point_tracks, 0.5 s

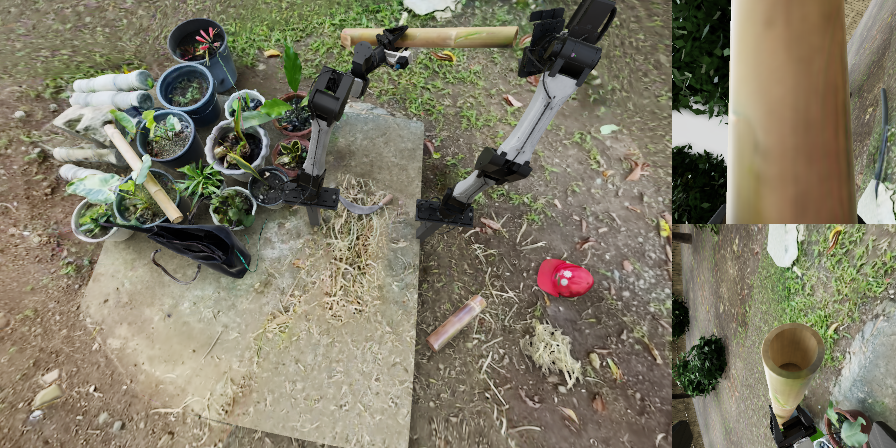R 493 -475 794, 1 -64 77, 14 76 63, 94. L 235 -629 1035, 83 -55 -9, 36 41 84, 55. Camera 1578, 1 -28 -96
0: (551.9, 49.3, 0.702)
1: (533.0, 13.3, 0.758)
2: (521.9, 64.0, 0.831)
10: (376.1, 58.2, 1.045)
11: (408.0, 46.7, 1.066)
12: (404.1, 26.1, 1.003)

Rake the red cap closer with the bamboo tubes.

0: (551.9, 49.4, 0.702)
1: (533.0, 13.3, 0.758)
2: (521.9, 64.0, 0.831)
10: (375.9, 58.1, 1.047)
11: (406.6, 41.2, 1.051)
12: (404.8, 31.7, 1.023)
